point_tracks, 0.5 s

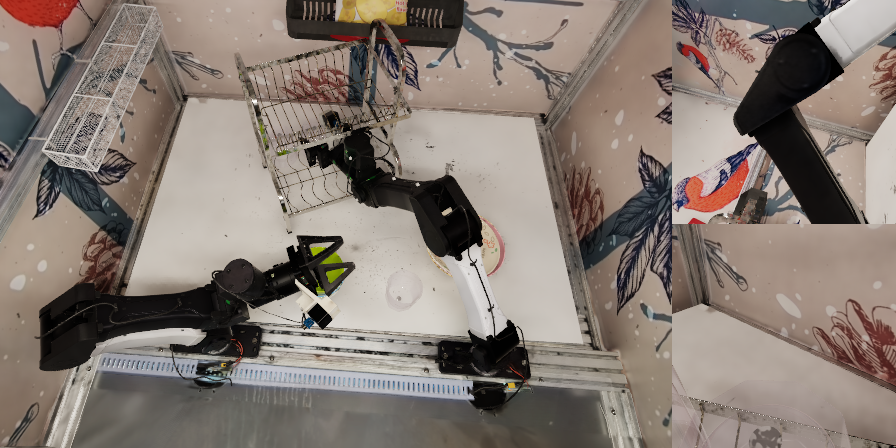R -48 -241 1061, -59 -65 49, 81 -52 29, 90. L 12 59 746, 92 -39 -3, 26 55 79, 90. Camera 951, 1 -47 -88
0: (345.1, 159.0, 1.003)
1: (300.7, 142.9, 1.045)
2: (334.7, 124.1, 1.077)
10: (283.3, 280.4, 0.749)
11: (349.0, 269.0, 0.790)
12: (334.6, 240.3, 0.703)

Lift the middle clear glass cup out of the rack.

0: (341.9, 160.5, 1.015)
1: (298.1, 146.2, 1.061)
2: (331.6, 127.3, 1.093)
10: (283.3, 280.4, 0.749)
11: (349.0, 269.1, 0.790)
12: (334.5, 240.2, 0.702)
